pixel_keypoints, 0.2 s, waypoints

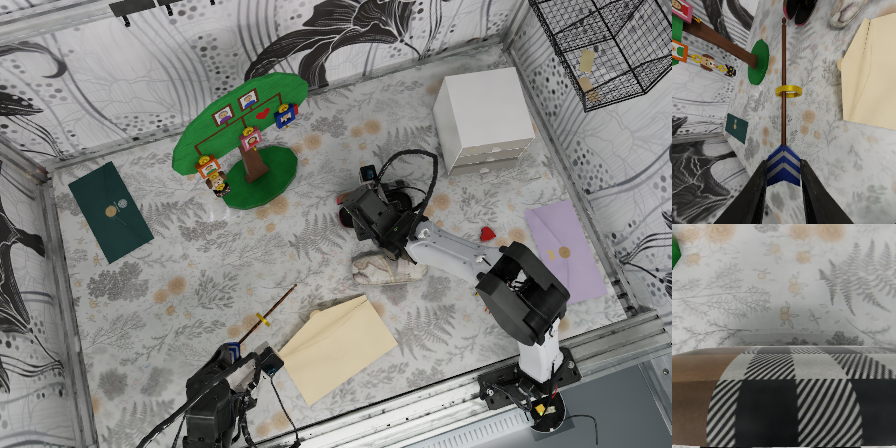R 78 -28 1149, -12 -27 95, 97 -24 6, 46. L -182 228 893, -2 -47 88, 59 71 39, 31. Camera 1112, 0 -28 -96

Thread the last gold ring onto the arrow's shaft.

R546504501531483502540480499 L382780500398704493391692507
